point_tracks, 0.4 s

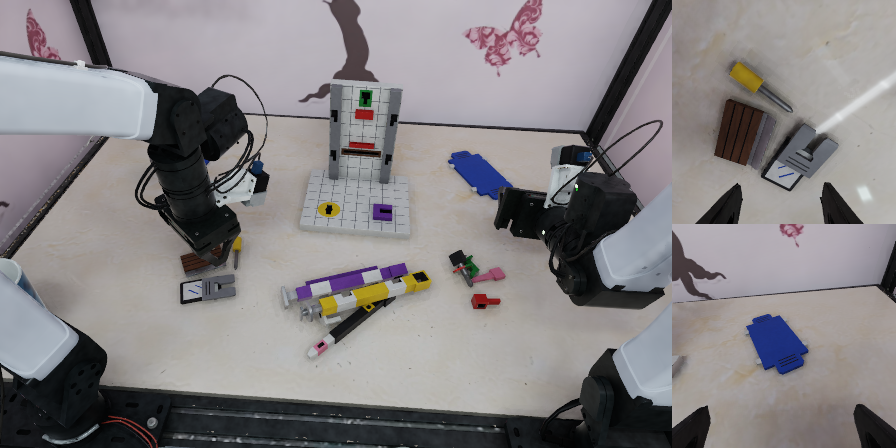R 321 -45 711, 2 -47 88, 99 13 5, 94. L -188 35 633, -2 64 77, 70 56 -45, 54. Camera 543, 3 -72 -69
0: (562.0, 232.2, 0.605)
1: (496.4, 192.3, 0.708)
2: (562.8, 201.5, 0.714)
10: (188.9, 190.7, 0.541)
11: (223.7, 262.4, 0.616)
12: (195.1, 233.2, 0.649)

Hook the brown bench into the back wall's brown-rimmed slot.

0: (562.0, 232.1, 0.605)
1: (496.4, 192.3, 0.708)
2: (562.8, 201.5, 0.714)
10: (188.2, 189.2, 0.538)
11: (222.8, 261.8, 0.614)
12: (193.9, 232.0, 0.647)
